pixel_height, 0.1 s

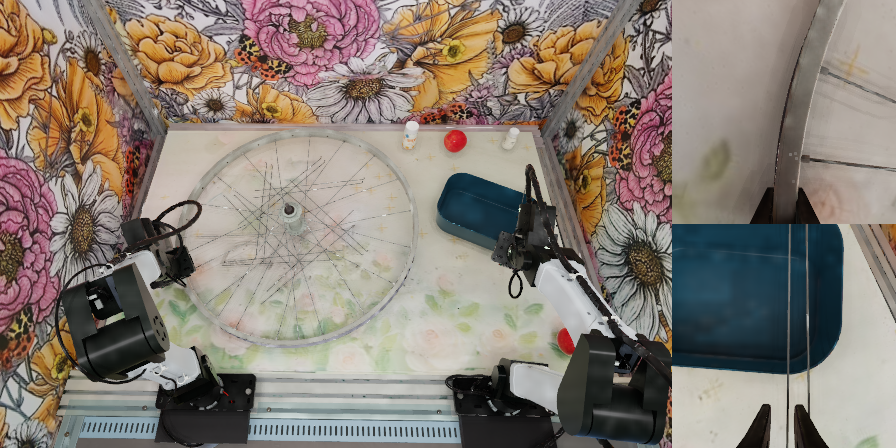R 395 832 416, 21 83 51, 92 0 -38, 17. L -380 910 412, -3 91 42, 92 -14 37, 13. Camera 928, 0 86 51, 100 1 0

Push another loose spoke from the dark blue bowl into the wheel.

R512251097500500500501 L175260025506496508495
